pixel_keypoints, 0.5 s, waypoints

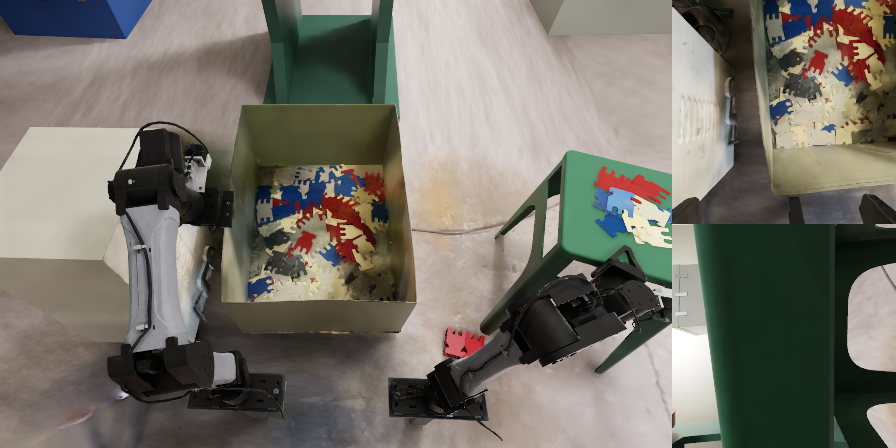R 626 68 854, 57 -66 49, -4 57 82, 25. L -256 -23 778, 4 11 99, 100 2 -4, 92. Camera 1232, -2 -55 -84

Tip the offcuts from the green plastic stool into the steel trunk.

R782596461800527465795534443
